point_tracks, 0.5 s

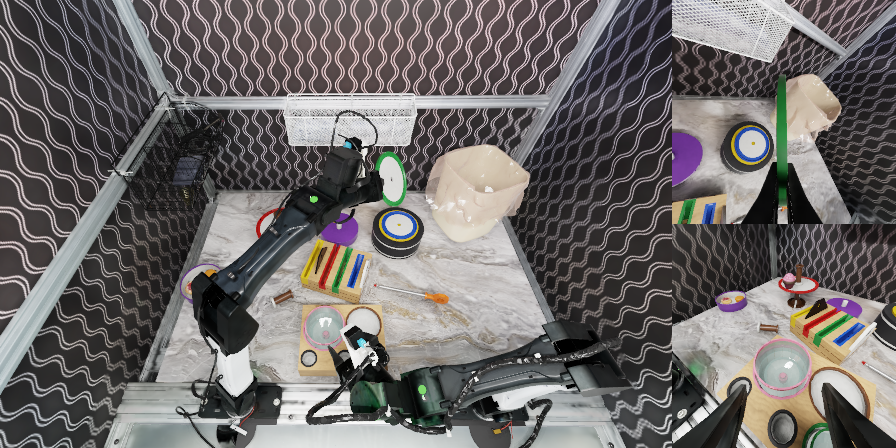R 19 269 686, -53 -37 76, 82 -45 35, 66. L 106 -101 741, 62 -27 73, 75 -7 -66, 6. Camera 870, -1 -63 -77
0: (377.7, 382.5, 0.594)
1: (328.8, 353.0, 0.671)
2: (359.4, 331.0, 0.701)
10: (350.3, 192.7, 0.653)
11: (383.4, 182.4, 0.732)
12: (374.4, 184.1, 0.750)

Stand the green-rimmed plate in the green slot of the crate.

0: (377.8, 382.5, 0.595)
1: (328.7, 353.1, 0.671)
2: (359.6, 330.9, 0.701)
10: (346.4, 200.0, 0.682)
11: (368.3, 199.0, 0.785)
12: (361.1, 198.9, 0.793)
